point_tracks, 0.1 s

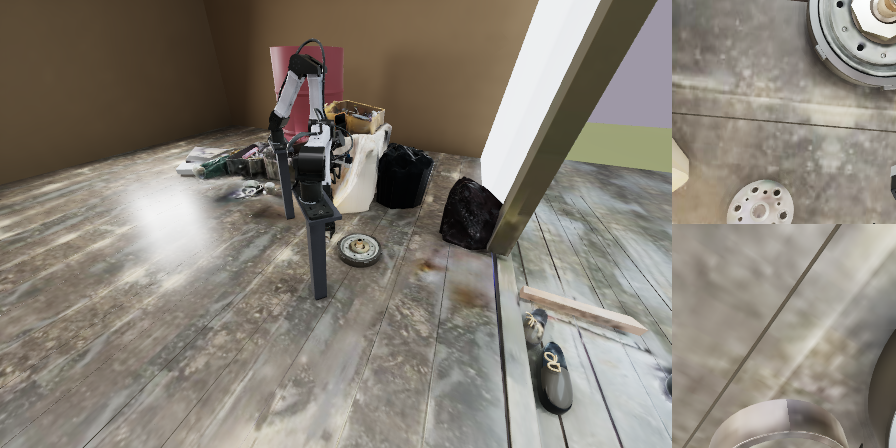R -57 64 1113, 0 82 58, 99 -8 10, 55. L 1 -224 1147, 34 84 42, -37 53 -76, 60. Camera 789, 0 -82 -58
0: (323.4, 216.6, 1.044)
1: (316.5, 238.0, 1.109)
2: (332.0, 236.7, 1.117)
10: (327.7, 155.9, 1.097)
11: (333.2, 182.2, 1.117)
12: (339.1, 176.1, 1.178)

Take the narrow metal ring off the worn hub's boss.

0: (319.9, 221.9, 1.057)
1: (317.1, 242.2, 1.125)
2: (324.3, 241.8, 1.128)
10: (327.7, 155.8, 1.097)
11: (333.3, 182.2, 1.117)
12: (339.2, 176.1, 1.178)
